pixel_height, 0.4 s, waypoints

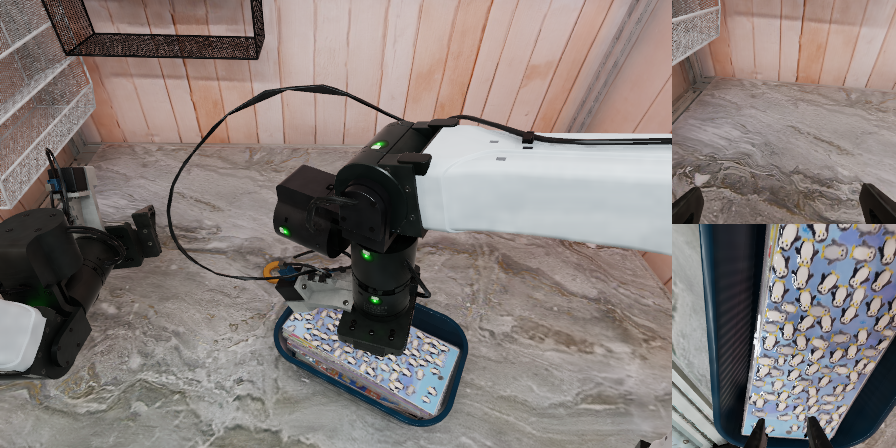R 65 417 233, 9 100 3, 30 -5 95, 23. L -309 408 422, -11 19 98, 99 -6 12, 91. Camera 534, 2 70 71, 100 -4 0

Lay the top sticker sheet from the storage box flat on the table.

R366355103529511497507
